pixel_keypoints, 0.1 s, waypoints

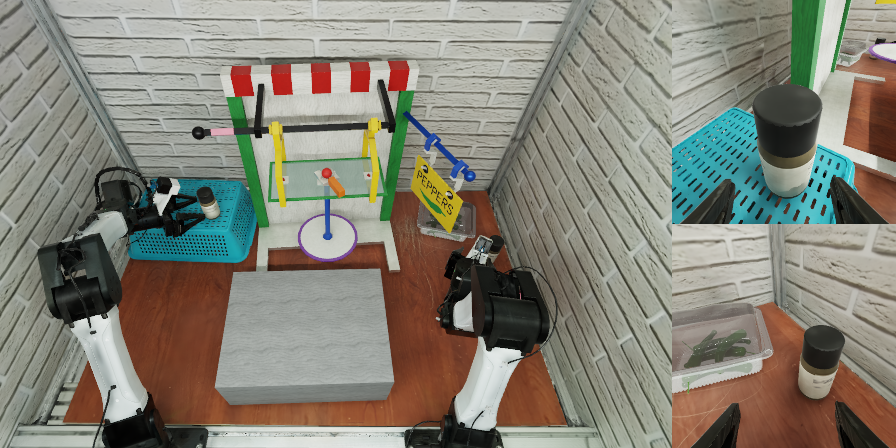R 367 87 984, 48 -50 72, 87 40 -30, 66. L -376 -40 995, 83 -21 51, 50 68 -54, 66. Camera 903, 1 -62 -78

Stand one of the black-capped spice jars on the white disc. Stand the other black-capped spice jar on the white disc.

R631591527628540525661565519 L313491500367496496356460501
